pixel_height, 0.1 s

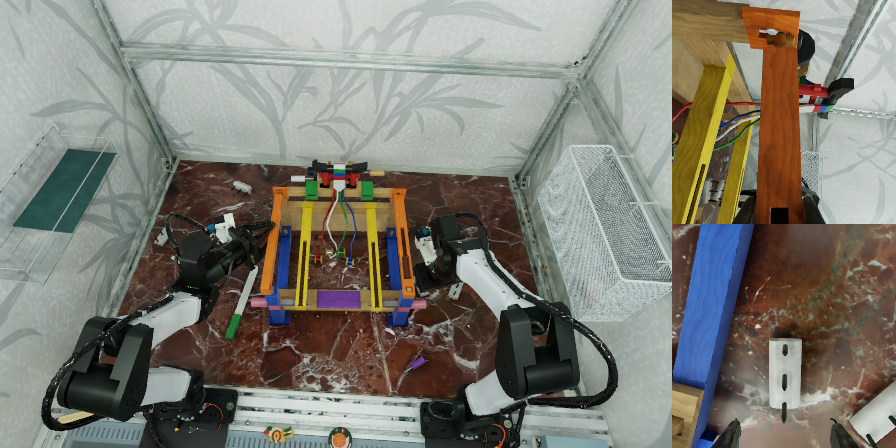R 236 895 450, -8 97 25, 96 1 27, 49. L -148 763 515, 71 8 70, -1 -99 12, 25. Camera 967, 0 82 57, 100 0 0

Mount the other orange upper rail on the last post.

R428281072500500500501 L272231197497500501475
